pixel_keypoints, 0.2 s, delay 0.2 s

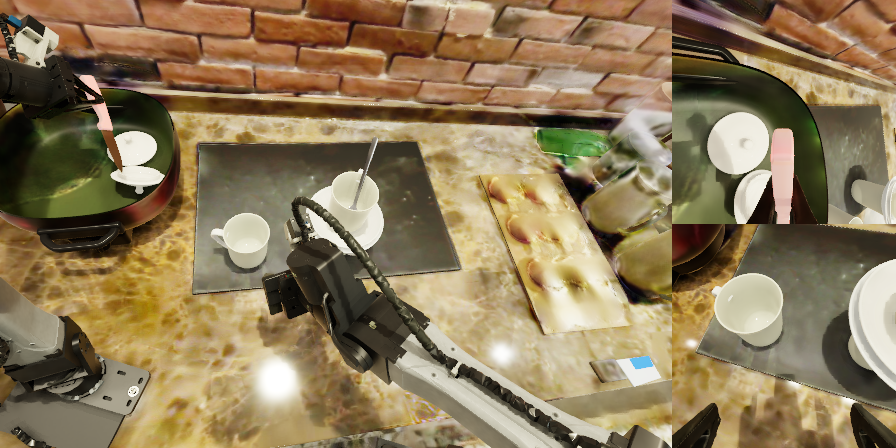R -70 79 597, -44 -21 87, 88 -27 38, 93. L -432 -222 623, 29 -12 95, 91 -28 -32, 10. Camera 710, 18 -50 -85

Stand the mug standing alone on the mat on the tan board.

R468604532410580523470544521 L170321539247357544238364533
